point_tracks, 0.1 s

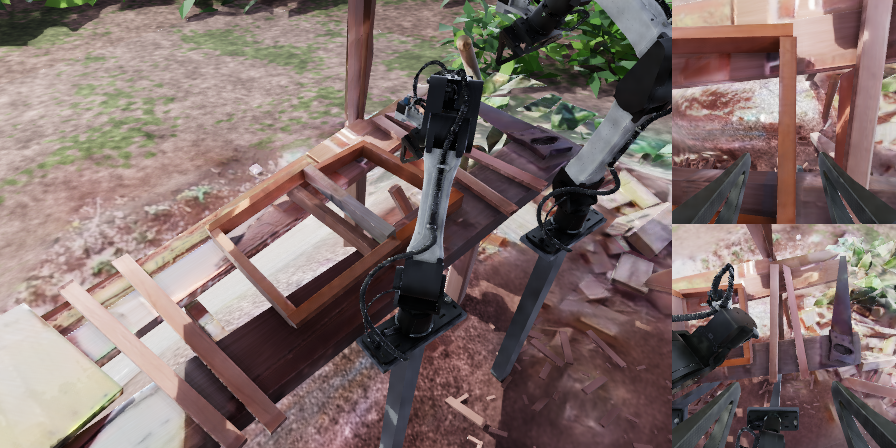R 397 -377 1114, -27 38 88, 80 -42 43, 94. L 198 -180 1283, -37 44 82, 72 -43 55, 71. Camera 814, 0 -72 -69
0: (550.1, 13.8, 1.008)
1: (497.8, 61.4, 1.089)
2: (531.2, 47.4, 1.138)
10: (438.7, 125.9, 1.185)
11: (424.5, 147.8, 1.308)
12: (402.1, 160.2, 1.258)

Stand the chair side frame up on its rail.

0: (550.1, 13.8, 1.007)
1: (497.9, 61.3, 1.089)
2: (531.2, 47.3, 1.138)
10: (430.5, 134.5, 1.215)
11: (418.4, 155.2, 1.338)
12: (395.8, 167.3, 1.291)
